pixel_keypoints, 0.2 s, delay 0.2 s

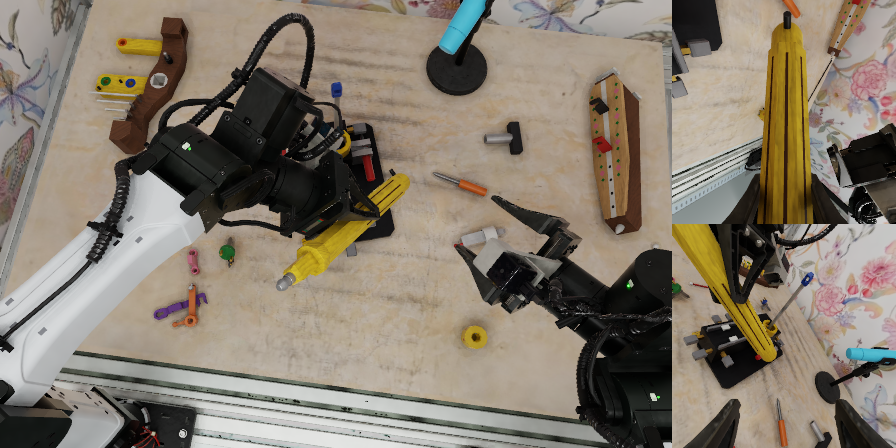R 173 5 542, -64 -60 48, 49 -80 -35, 67. L 33 -8 570, 76 30 57, 64 -41 -64, 30. Camera 764, -1 -25 -97

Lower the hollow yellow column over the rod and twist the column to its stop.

R661591566570502533626429509 L440415480529463496519479459
